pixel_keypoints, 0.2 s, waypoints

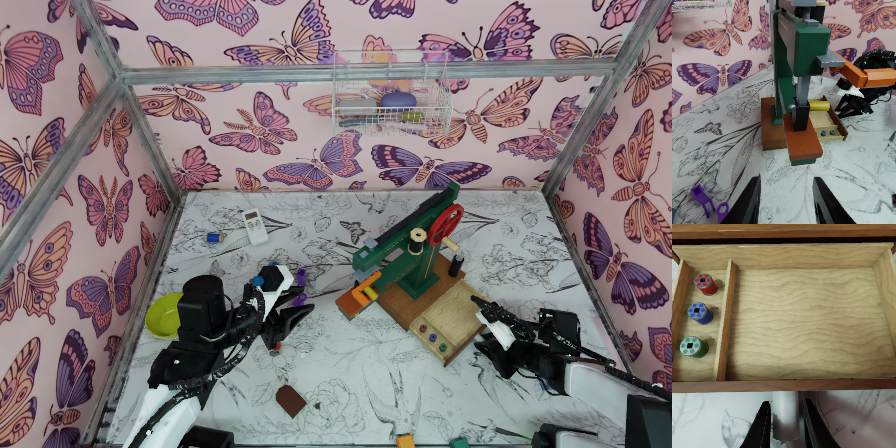R 332 268 880, -44 5 90, 77 -50 40, 22. L -61 137 706, 83 -24 51, 53 64 -55, 38. Camera 880, -2 -64 -77

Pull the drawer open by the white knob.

R693697499637688495653664503 L404650500474629502460598498
